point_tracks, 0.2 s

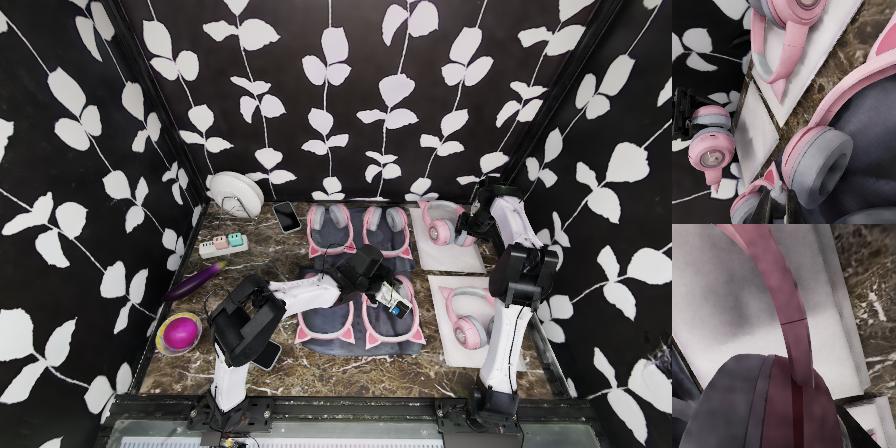R 434 44 995, -1 48 88, 93 34 -17, 57. L 175 172 854, 78 17 60, -45 82 35, 10. Camera 897, 2 -64 -77
0: (482.5, 219.7, 0.890)
1: (455.1, 233.4, 1.002)
2: (478.2, 241.4, 0.988)
10: (367.2, 282.0, 0.782)
11: (394.6, 288.1, 0.860)
12: (400.2, 280.2, 0.849)

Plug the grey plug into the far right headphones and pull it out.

0: (484.4, 222.6, 0.905)
1: (466.8, 240.3, 1.011)
2: (478.4, 243.1, 1.002)
10: (353.7, 289.1, 0.759)
11: (380.6, 295.5, 0.841)
12: (384.2, 289.8, 0.837)
